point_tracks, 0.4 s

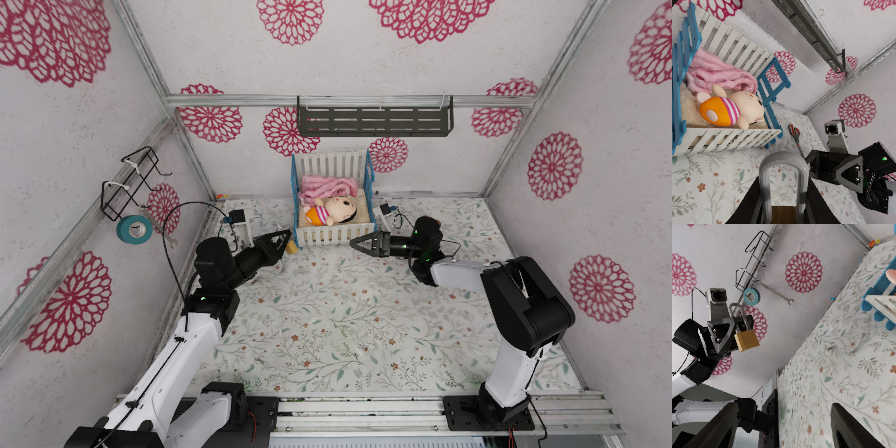R 53 52 729, -99 -7 8, 7 13 99, 69. L -132 27 668, 59 -52 62, 65 -16 -75, 28. Camera 804, -1 -64 -77
0: (399.8, 246.4, 0.719)
1: (355.2, 242.1, 0.685)
2: (355.3, 243.9, 0.773)
10: (245.0, 264.3, 0.594)
11: (288.2, 233.5, 0.650)
12: (278.7, 236.0, 0.686)

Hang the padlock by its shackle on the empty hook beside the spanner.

0: (410.7, 246.6, 0.735)
1: (365.7, 237.4, 0.749)
2: (372.2, 242.3, 0.817)
10: (237.2, 257.8, 0.587)
11: (264.7, 225.5, 0.677)
12: (259.2, 227.9, 0.686)
